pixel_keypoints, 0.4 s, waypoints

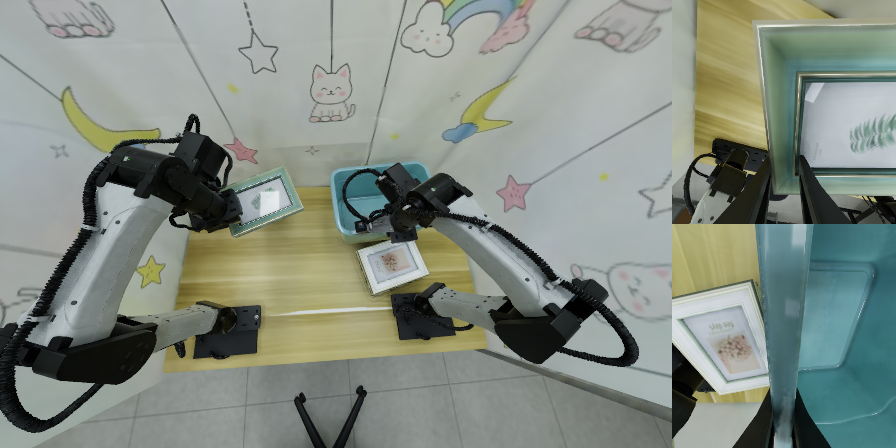R 160 17 594, -2 26 96, -12 -96 26, 13. L -264 -8 523, -2 27 96, 91 -40 13, 27. Camera 722, 4 -33 -94

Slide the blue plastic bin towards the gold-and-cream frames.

R530498468522518479520508472 L365468478398491481390495488
